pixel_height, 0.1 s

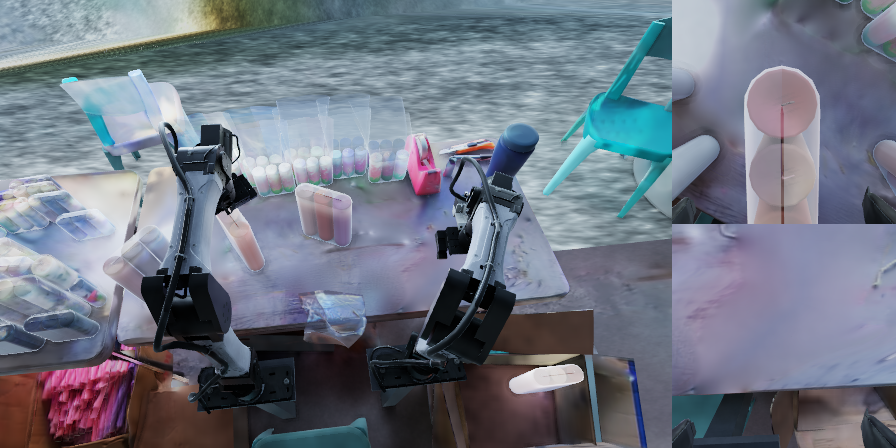R 274 796 396, -2 100 9, 100 1 2, 91. L -277 711 482, -20 95 26, 80 0 60, 92. Camera 941, -2 85 52, 100 3 0

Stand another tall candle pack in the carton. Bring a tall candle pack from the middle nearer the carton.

R447242173505488499501 L226208230500500500500
